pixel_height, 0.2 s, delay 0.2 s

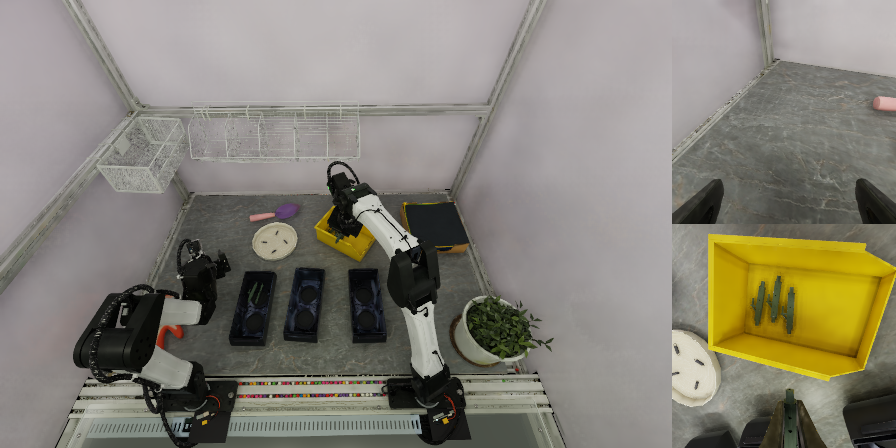R 16 736 568, -12 95 29, 89 23 -39, 10. L -434 781 493, -39 31 87, 92 3 40, 92. Camera 877, -1 78 63, 100 1 0

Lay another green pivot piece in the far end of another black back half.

R317263129507487497495 L205258096500500500500
